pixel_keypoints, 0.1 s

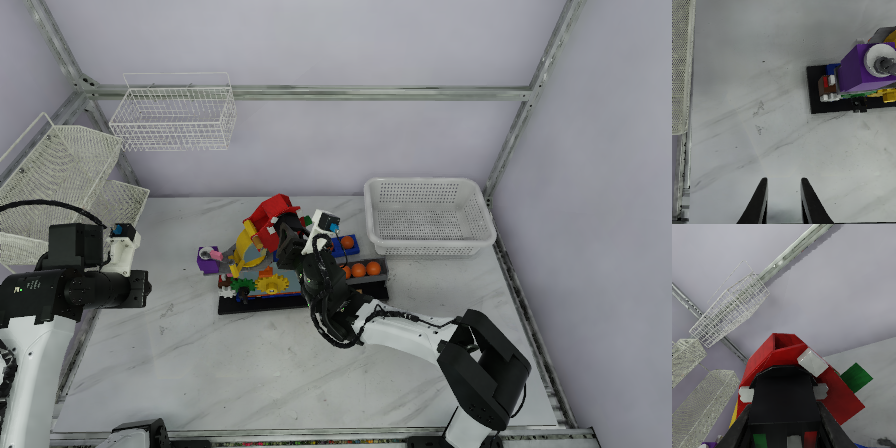R -95 12 788, -38 -70 60, 75 14 65, 40. L -379 125 706, -2 16 99, 100 0 2, 22. Camera 891, 1 -65 -76

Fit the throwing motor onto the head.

R478571499453509517461510484 L268598500316596500297596500
